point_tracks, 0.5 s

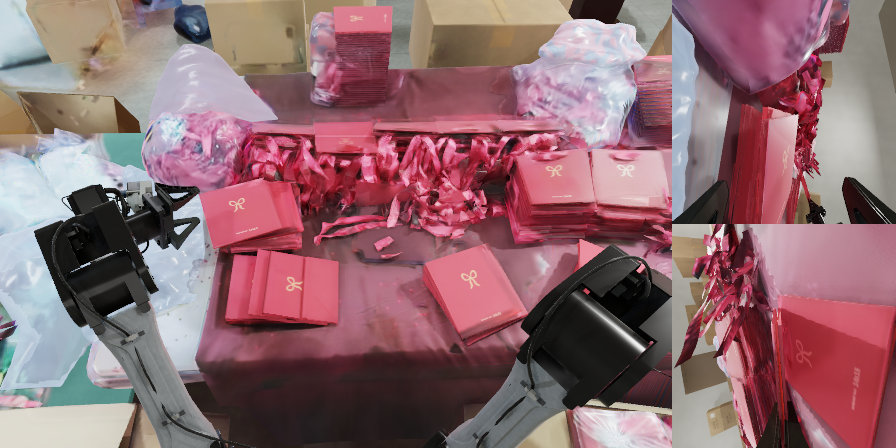R 502 118 787, 58 -21 79, -30 84 45, 4. L -289 -36 915, 71 -39 59, 19 -70 -69, 82. Camera 749, 0 -65 -76
0: (617.9, 317.7, 0.692)
1: (628.0, 286.4, 0.781)
2: (620.0, 297.1, 0.792)
10: (136.3, 229.8, 0.844)
11: (192.9, 187.4, 0.880)
12: (194.3, 224.0, 0.950)

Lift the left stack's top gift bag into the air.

0: (604.3, 337.4, 0.717)
1: (616.3, 302.2, 0.804)
2: (603.3, 319.4, 0.822)
10: (154.1, 222.4, 0.852)
11: (211.9, 183.4, 0.884)
12: (211.3, 219.3, 0.955)
